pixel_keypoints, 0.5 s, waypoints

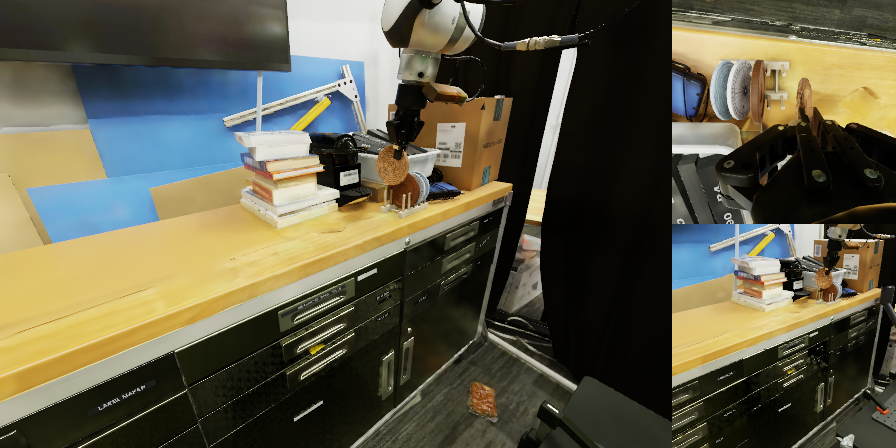R 166 -182 697, -11 88 46, -75 23 -62, 10. Camera 626, -4 -92 -38

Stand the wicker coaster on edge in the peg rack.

R579329529572399528567402538
